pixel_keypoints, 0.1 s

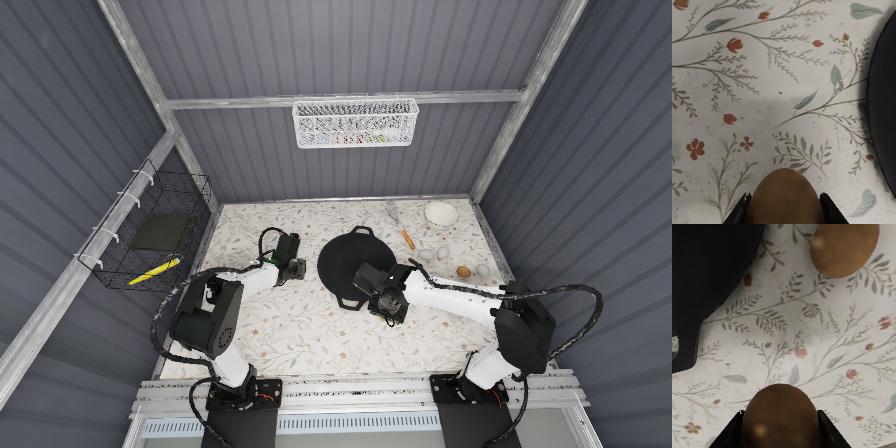R 149 266 827, 6 52 85, 92 31 -25, 41. L -144 150 968, 7 10 99, 99 10 -8, 41. Camera 890, -2 -64 -77

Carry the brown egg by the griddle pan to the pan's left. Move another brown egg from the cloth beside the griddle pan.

R543618500533629500549640502 L446548524463546521450543521
